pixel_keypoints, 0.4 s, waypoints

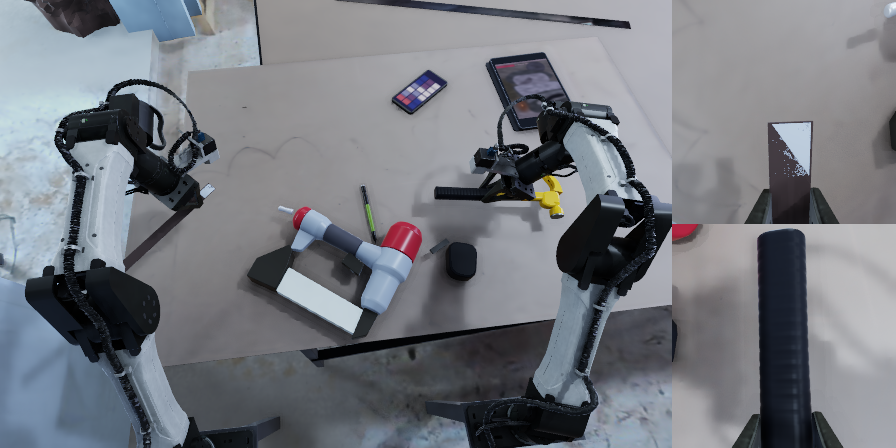R 336 -69 822, -53 40 75, 6 -86 51, 29. L -287 -49 742, 22 32 92, 77 53 -36, 21. Camera 791, -2 -42 -91

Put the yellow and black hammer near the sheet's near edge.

R698426517651478513648469497 L319425500362468505356460495
